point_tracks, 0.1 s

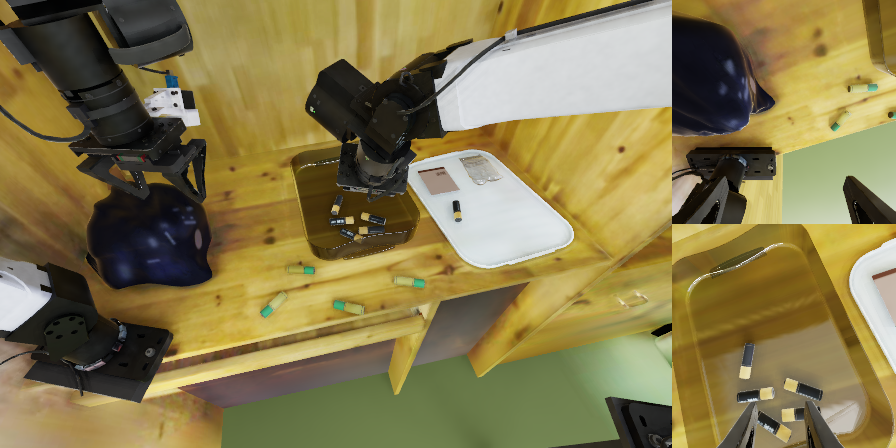R 56 -74 502, 0 10 99, 99 14 -1, 35. L -222 -43 377, 8 66 75, 98 8 -17, 85. Camera 439, -7 -66 -75
0: (377.1, 160.0, 0.383)
1: (351.9, 180.0, 0.502)
2: (382.9, 184.2, 0.502)
10: (108.0, 103.3, 0.287)
11: (204.7, 194.1, 0.368)
12: (135.0, 189.2, 0.386)

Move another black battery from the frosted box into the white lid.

0: (354.4, 167.2, 0.395)
1: (333.6, 186.3, 0.514)
2: (364.3, 191.3, 0.514)
10: (108.0, 103.4, 0.287)
11: (204.7, 194.1, 0.368)
12: (135.0, 189.2, 0.386)
